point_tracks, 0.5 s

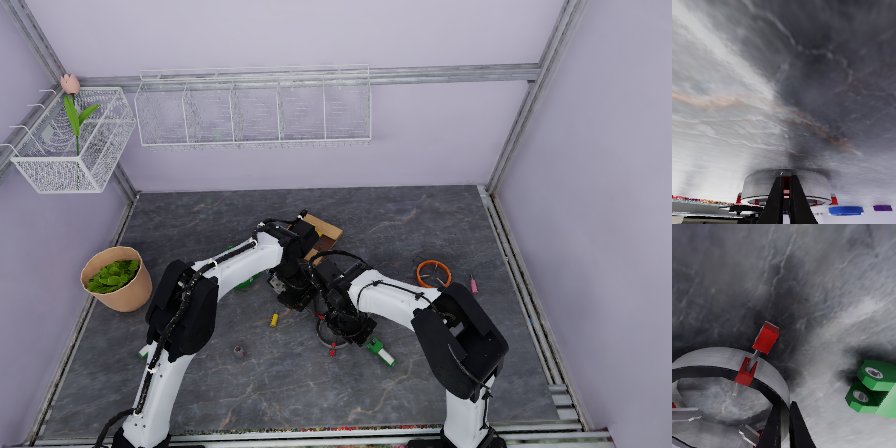R 33 267 898, 1 63 78, 79 47 -39, 7. L -56 213 936, 34 76 55, 59 -63 50, 7. Camera 888, -1 -63 -78
0: (351.2, 314.8, 0.805)
1: (345.3, 333.7, 0.904)
2: (354.6, 340.5, 0.893)
10: (293.3, 277.3, 0.870)
11: (316.4, 306.6, 0.943)
12: (309.7, 314.7, 0.929)

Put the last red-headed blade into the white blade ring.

0: (351.1, 314.8, 0.805)
1: (346.5, 334.7, 0.902)
2: (353.3, 339.6, 0.894)
10: (295.5, 279.8, 0.867)
11: (318.0, 309.8, 0.939)
12: (312.9, 315.9, 0.929)
